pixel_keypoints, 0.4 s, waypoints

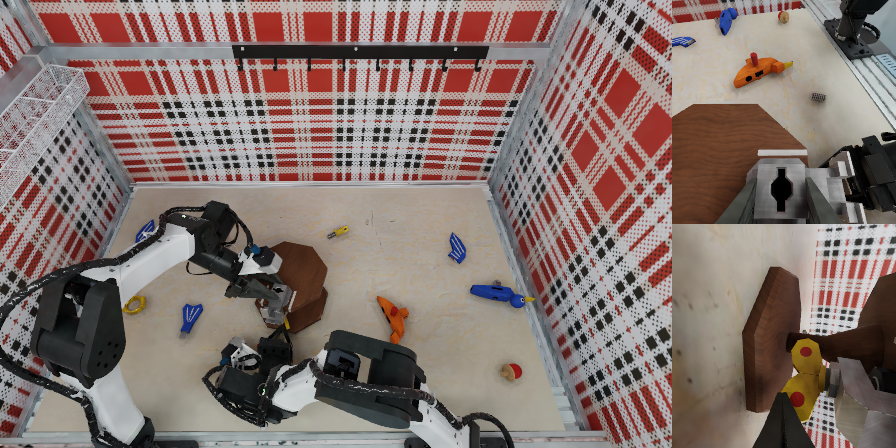R -125 246 884, 5 -53 85, 5 -85 -53, 0. L -128 140 819, 81 50 30, -23 74 -63, 30. Camera 876, 1 -64 -77

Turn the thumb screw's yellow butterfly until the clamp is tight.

R451720501453657501453648500 L390558500438604512442592489
